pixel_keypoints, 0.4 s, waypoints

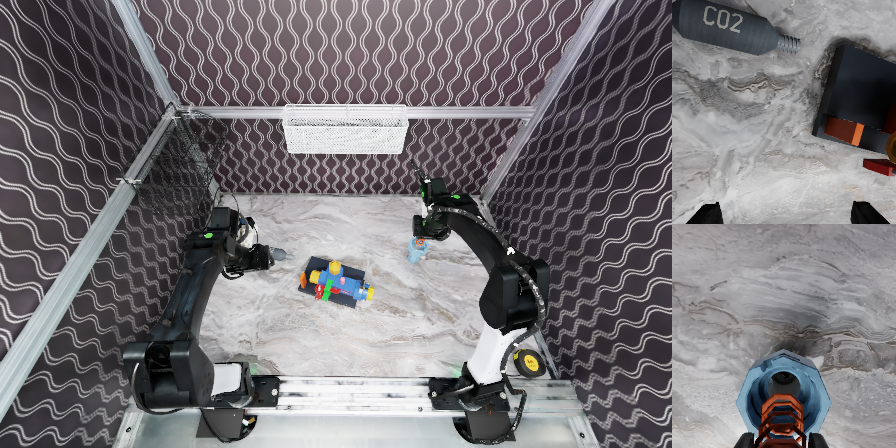R 282 34 901, 3 32 95, 100 4 -5, 25. L -218 113 804, 25 29 93, 96 -16 -21, 65. Camera 890, 0 -62 -79

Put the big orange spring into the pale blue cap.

R598500510584517509590517510 L401547500439556499411562501
